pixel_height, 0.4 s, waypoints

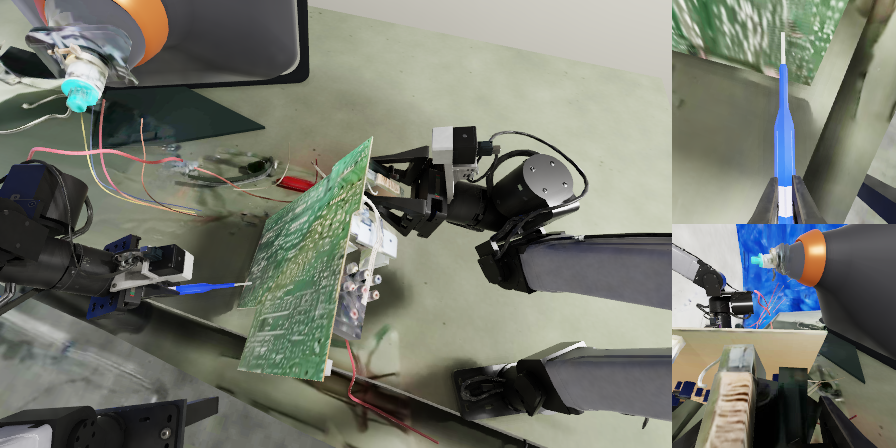R 70 351 230, -98 -7 19, 19 5 98, 59. L -228 484 113, 52 85 2, 10 -3 -99, 11. Camera 549, 5 90 43, 100 -5 0

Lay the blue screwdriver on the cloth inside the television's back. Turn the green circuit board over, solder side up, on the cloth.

R375176206504501501459 L182283061503495500489
